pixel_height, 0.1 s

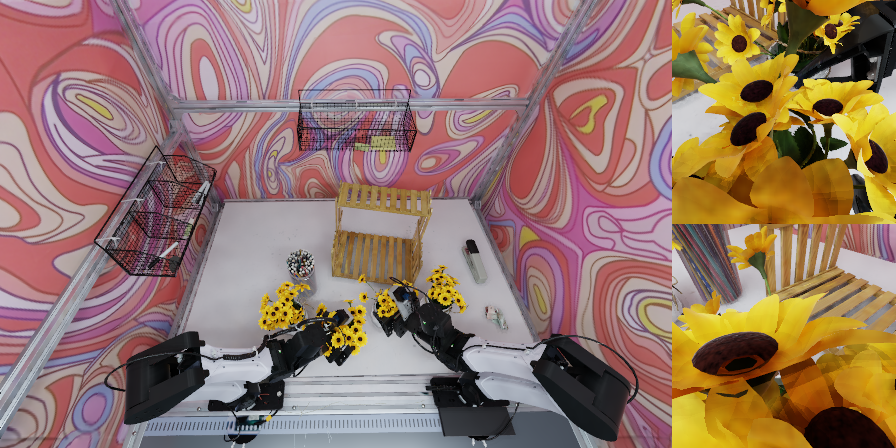R 155 814 343, -61 41 68, 74 0 67, 93. L 25 819 269, 70 49 52, 60 -1 -80, 93. Camera 897, 0 77 63, 100 0 0

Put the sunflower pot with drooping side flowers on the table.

R392309082495500495501 L339333079498499505501
